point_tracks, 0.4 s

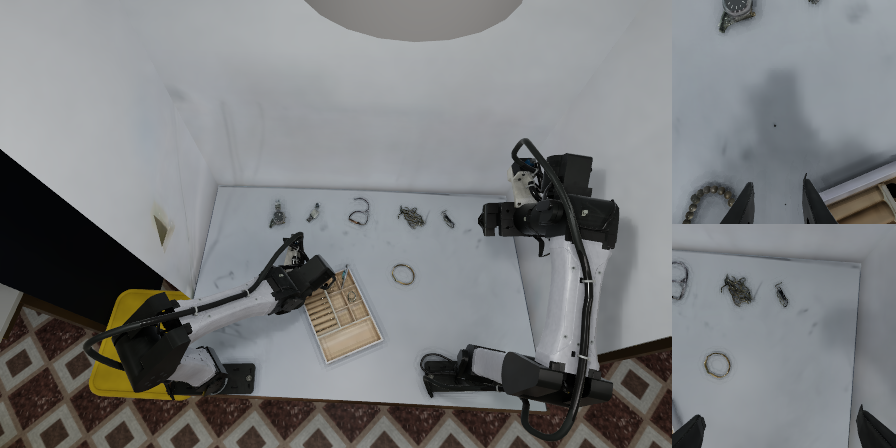R 353 -9 765, -2 0 100, 100 -3 2, 92. L -116 127 956, -12 -14 98, 99 10 14, 28. Camera 980, -1 -47 -88
0: (537.5, 219.2, 0.645)
1: (478.1, 220.5, 0.764)
2: (530.9, 219.0, 0.767)
10: (291.8, 286.7, 0.838)
11: (300.7, 273.1, 0.960)
12: (282.5, 271.7, 0.953)

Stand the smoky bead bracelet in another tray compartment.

10: (291.5, 276.2, 0.848)
11: (294.5, 270.5, 0.970)
12: (277.0, 275.2, 0.958)
